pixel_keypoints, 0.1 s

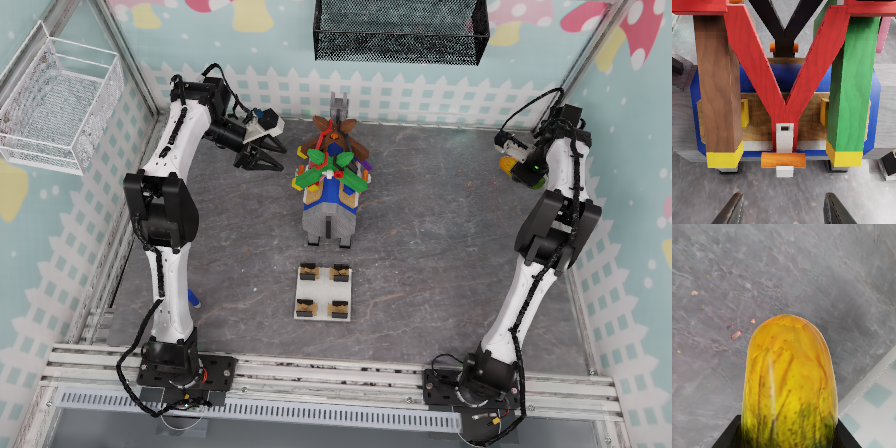R 488 -137 1084, 4 12 99, 65 -75 7, 46. L -127 -148 931, 83 35 44, -11 87 -48, 46. Camera 944, 1 -49 -87

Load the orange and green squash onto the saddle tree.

R703388409674407422680399419 L394367500442418502447387498
